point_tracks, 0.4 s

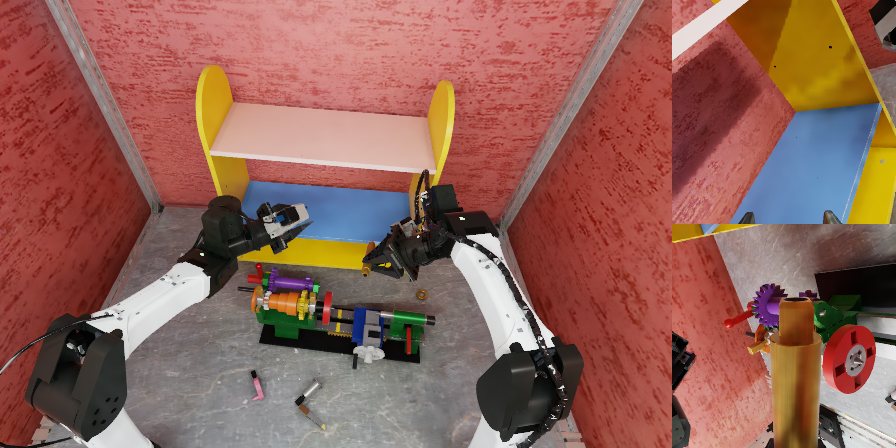R 71 81 741, -79 29 54, 53 76 37, 18. L -68 -16 770, 82 -33 47, 40 91 -6, 32. Camera 882, 3 -66 -75
0: (422.3, 248.1, 0.676)
1: (365.3, 255.9, 0.734)
2: (374.2, 268.8, 0.748)
10: (254.0, 235.4, 0.714)
11: (309.8, 227.5, 0.768)
12: (300.3, 205.7, 0.771)

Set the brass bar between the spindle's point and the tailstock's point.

0: (422.2, 242.9, 0.648)
1: (363.0, 251.1, 0.704)
2: (367.5, 258.0, 0.714)
10: (262.8, 231.9, 0.714)
11: (321.9, 227.1, 0.745)
12: (315.6, 203.5, 0.734)
